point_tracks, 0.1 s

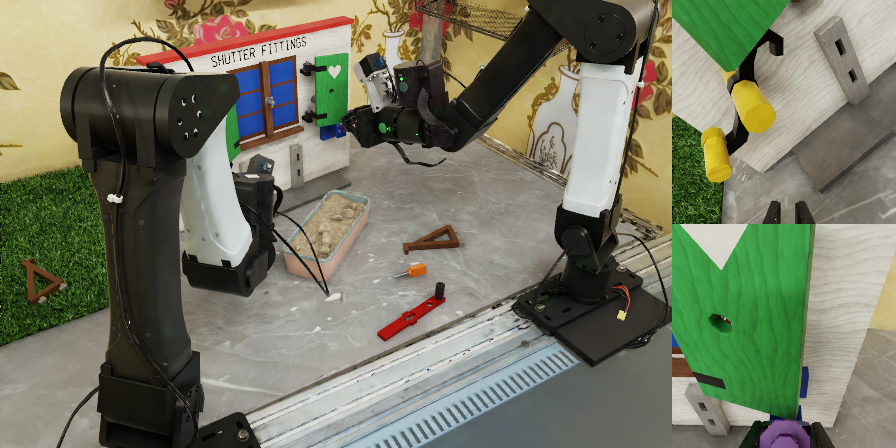R 31 -192 983, -62 -21 76, 77 -35 53, 26. L -178 -12 845, -39 -28 88, 82 32 46, 10. Camera 545, 0 -83 -56
0: (398.6, 124.0, 0.892)
1: (343.1, 123.0, 0.971)
2: (361.9, 116.8, 0.995)
10: (241.1, 239.2, 0.739)
11: (232.4, 219.4, 0.852)
12: (214.9, 213.1, 0.838)

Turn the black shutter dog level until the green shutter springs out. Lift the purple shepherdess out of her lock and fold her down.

0: (397.2, 127.0, 0.895)
1: (338.1, 122.6, 0.966)
2: (363.7, 114.0, 0.999)
10: (241.1, 239.2, 0.739)
11: (232.1, 219.3, 0.852)
12: (215.1, 213.2, 0.838)
